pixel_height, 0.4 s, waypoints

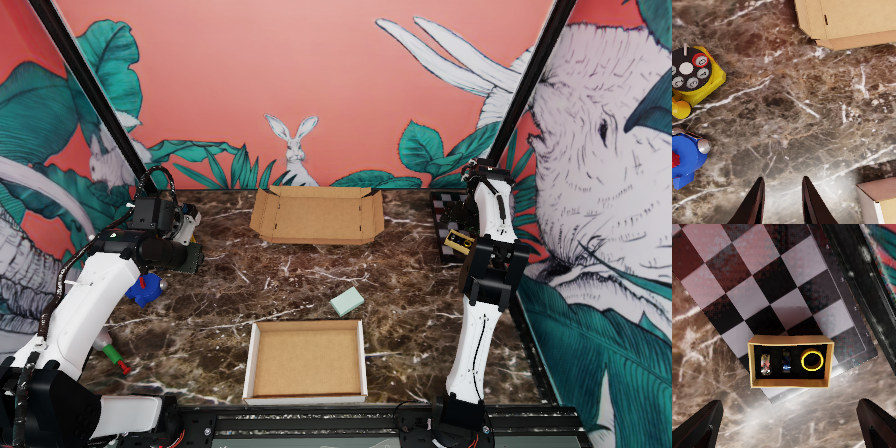R 371 766 606, 10 99 14, 84 -1 -55, 93. L -331 675 453, 8 87 49, 99 0 -16, 29. Camera 870, 0 77 64, 100 0 0

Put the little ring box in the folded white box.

R462237071501500500501 L195258194500500500501
